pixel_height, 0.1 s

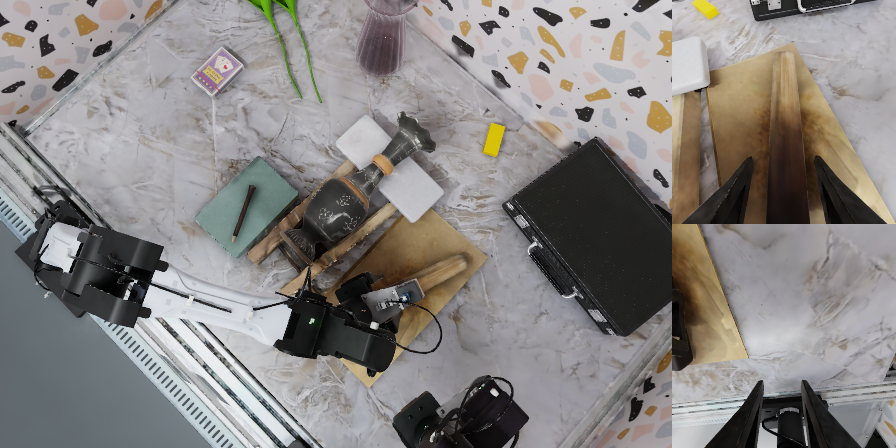R 134 761 -176, 1 100 0, 61 0 -79, 40. L 92 842 14, 62 72 32, 44 2 -90, 67. Camera 872, 0 99 17, 100 0 0

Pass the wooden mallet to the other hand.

R423422112500500500499 L388298026499500499501
